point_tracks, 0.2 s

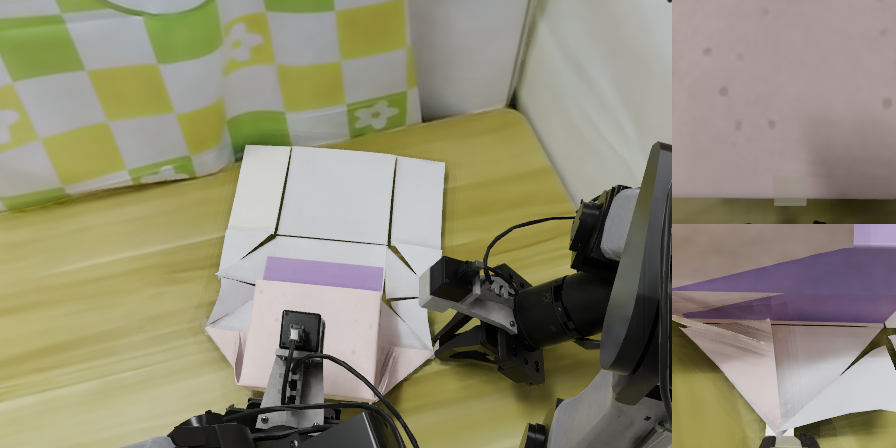R 111 122 777, -73 35 59, 9 -81 58, 12. L -33 170 691, 6 -13 99, 99 11 -5, 28. Camera 726, 0 -57 -82
0: (554.7, 312.4, 0.706)
1: (447.2, 360.3, 0.768)
2: (447.4, 331.5, 0.786)
10: (280.5, 476.1, 0.572)
11: (325.2, 418.4, 0.690)
12: (272.2, 411.9, 0.692)

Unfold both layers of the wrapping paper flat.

0: (554.7, 312.3, 0.706)
1: (447.3, 354.6, 0.771)
2: (447.4, 336.7, 0.783)
10: (279.4, 419.7, 0.546)
11: (326.9, 386.1, 0.664)
12: (271.3, 379.3, 0.667)
